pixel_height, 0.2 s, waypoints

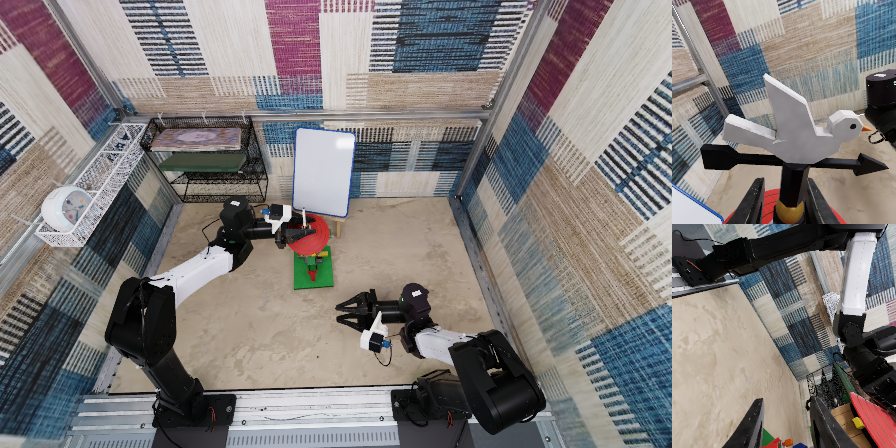R 6 725 288, -100 0 -3, -1 -90 44, 30. L -71 604 478, 100 0 7, 6 30 -95, 28. Camera 902, -1 78 62, 100 1 0

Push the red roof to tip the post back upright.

R341314177500500500499 L309213307483499498499
